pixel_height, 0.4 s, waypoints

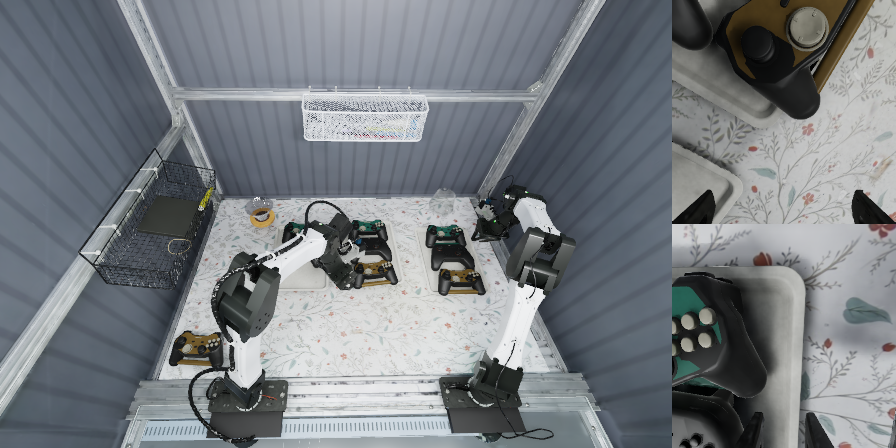R 520 807 605, -21 96 20, 98 21 1, 25. L 16 774 423, 27 96 1, 60 -16 -78, 82. Camera 867, 0 77 64, 100 0 0

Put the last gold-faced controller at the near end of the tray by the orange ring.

R477238060500500500501 L317287098506443505501
